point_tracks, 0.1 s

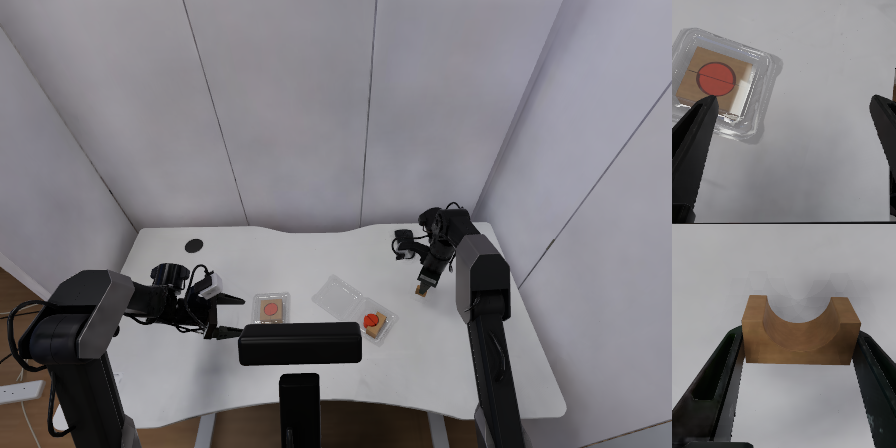R 248 160 943, -5 66 75, 47 -65 60, 59. L -225 220 814, 85 21 48, 31 54 -78, 88. Camera 891, 0 -66 -75
0: (438.1, 256.5, 0.852)
1: (421.4, 293.0, 0.919)
2: (430.5, 271.4, 0.966)
10: (187.8, 312.1, 0.756)
11: (243.5, 334.4, 0.772)
12: (239.2, 300.2, 0.856)

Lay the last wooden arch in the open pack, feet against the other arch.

0: (435.0, 257.0, 0.846)
1: (417.1, 291.6, 0.917)
2: (429.5, 273.6, 0.957)
10: (187.8, 312.1, 0.756)
11: (243.5, 334.5, 0.772)
12: (239.2, 300.2, 0.856)
